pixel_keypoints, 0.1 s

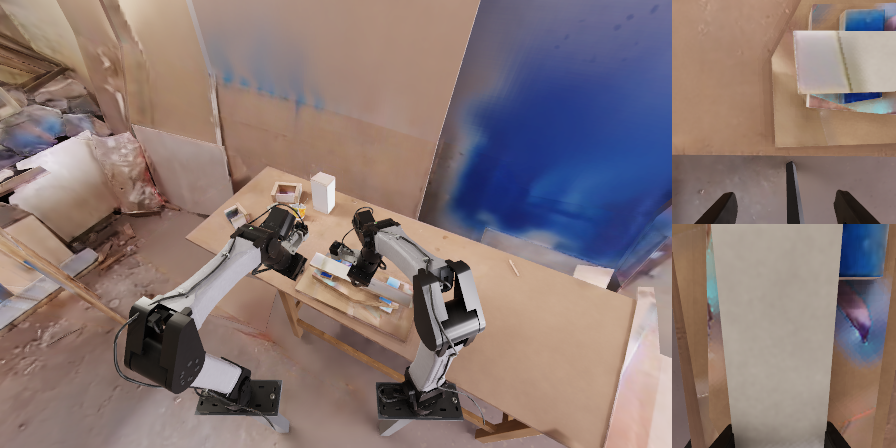R 70 165 836, -18 60 78, 48 -64 60, 45. L -127 127 798, 19 38 90, 88 35 -33, 59. Camera 835, -1 -66 -75

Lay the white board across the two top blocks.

R532552511518589516525568508 L441548500469573498445556502
